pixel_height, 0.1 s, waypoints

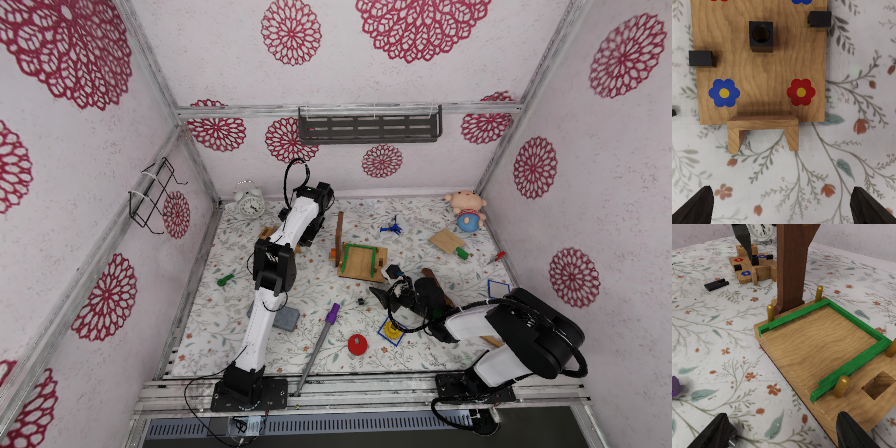R 128 797 422, -68 35 65, 69 0 73, 61. L -118 811 625, -25 95 19, 39 -8 92, 80. Camera 891, -1 77 64, 100 1 0

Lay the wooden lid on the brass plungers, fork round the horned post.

R379283094501500500501 L305239064495498506500
